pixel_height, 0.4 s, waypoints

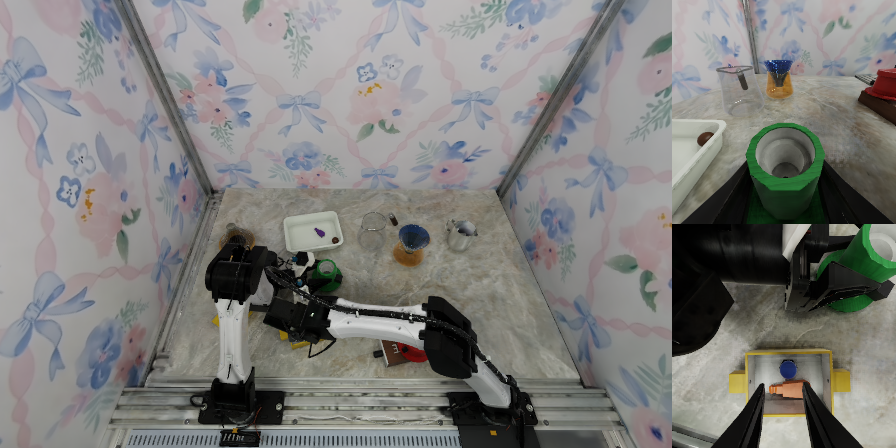R -78 813 315, -16 89 42, 96 4 27, 40. L -28 835 479, 96 9 25, 25 0 -97, 58. Camera 879, 1 78 63, 100 -1 0

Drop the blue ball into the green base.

R308323065502500497501 L325272044501500500459
